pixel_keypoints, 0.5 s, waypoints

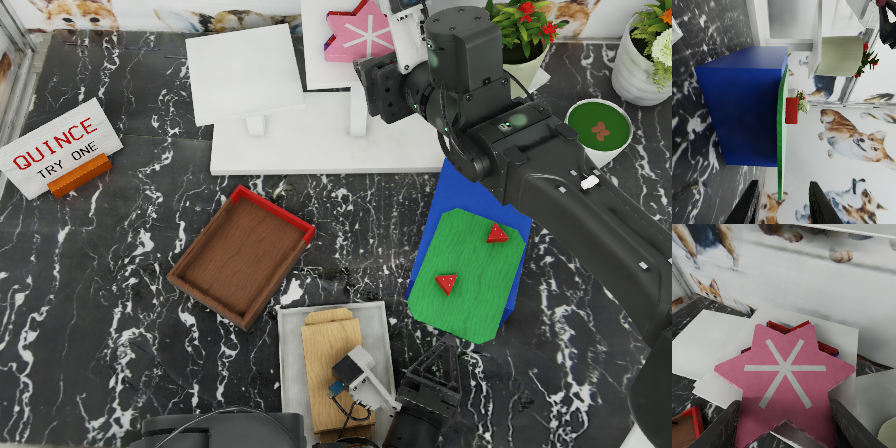R 59 -199 739, -39 -53 75, 89 -41 18, 65. L 132 153 758, 40 -80 45, 0 -49 -87, 35. Camera 836, -1 -44 -90

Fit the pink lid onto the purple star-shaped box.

R597281512519242508570209505 L573828498611677500604698500
